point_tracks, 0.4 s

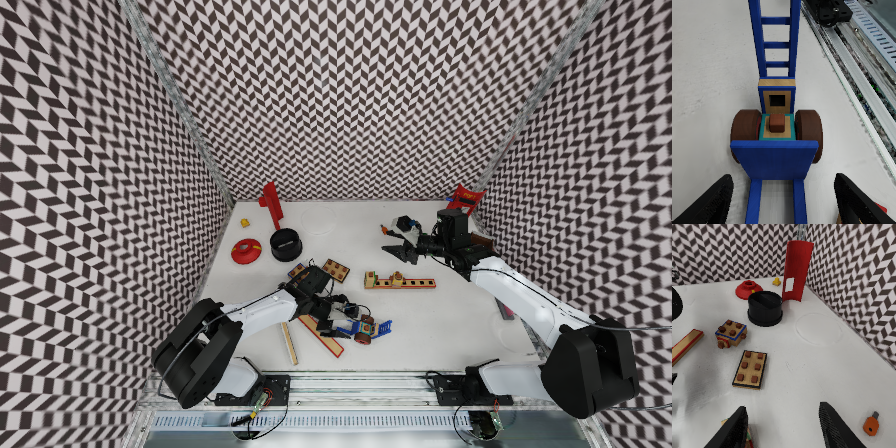R 159 51 698, -81 -6 58, 38 -80 46, 52. L 40 305 701, 76 55 35, -25 74 -62, 72. Camera 797, -1 -63 -78
0: (429.7, 245.3, 0.629)
1: (384.9, 251.0, 0.682)
2: (391.5, 231.3, 0.715)
10: (318.4, 307.0, 0.660)
11: (345.8, 339.6, 0.673)
12: (352.3, 309.0, 0.730)

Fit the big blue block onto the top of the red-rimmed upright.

0: (429.6, 245.3, 0.629)
1: (384.8, 251.2, 0.682)
2: (391.5, 231.1, 0.715)
10: (315.7, 292.4, 0.649)
11: (343.5, 325.1, 0.666)
12: (348.2, 295.2, 0.728)
